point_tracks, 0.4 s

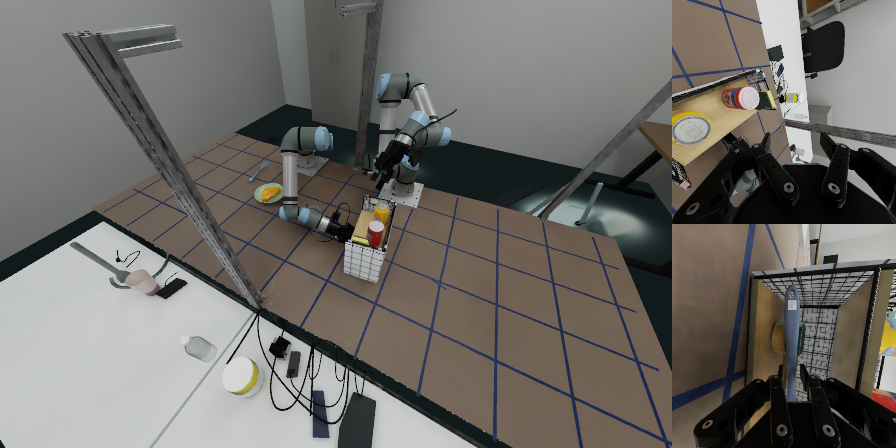R 113 78 1130, 91 41 5, 32 -64 -70, 30. L 151 -151 845, -52 85 0, -40 -25 -88, 80. Camera 955, 1 -67 -74
0: (336.8, 229.8, 1.124)
1: (356.3, 242.1, 1.147)
2: (360.1, 236.3, 1.112)
10: (391.7, 157.9, 0.845)
11: (372.0, 179.0, 0.801)
12: (378.4, 189.6, 0.889)

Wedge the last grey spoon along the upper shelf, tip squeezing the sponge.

0: (332.1, 227.8, 1.123)
1: (351.7, 240.2, 1.146)
2: (355.4, 234.4, 1.111)
10: (391.8, 157.9, 0.845)
11: (372.0, 179.0, 0.801)
12: (378.4, 189.6, 0.889)
